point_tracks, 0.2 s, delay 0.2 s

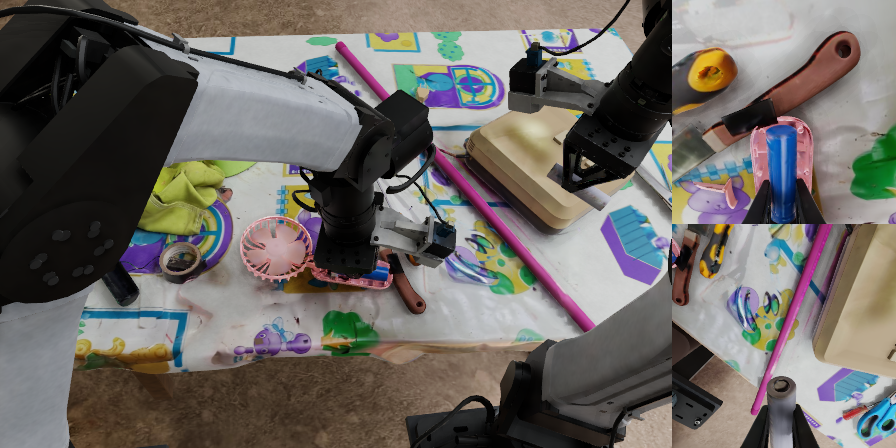R 261 -51 547, -12 54 84, 65 -60 47, 18. L 23 52 630, 9 56 82, -18 82 -54, 19. Camera 570, 6 -57 -82
0: (645.8, 94.2, 0.446)
1: (568.6, 186.9, 0.538)
2: (583.1, 167.6, 0.556)
10: (348.4, 209.5, 0.531)
11: (352.1, 278.7, 0.620)
12: (357.1, 252.1, 0.641)

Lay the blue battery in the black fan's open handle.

0: (645.8, 94.0, 0.446)
1: (571.5, 183.1, 0.541)
2: (580.4, 171.3, 0.552)
10: (349.2, 209.6, 0.530)
11: (353.4, 276.4, 0.620)
12: (357.3, 256.1, 0.636)
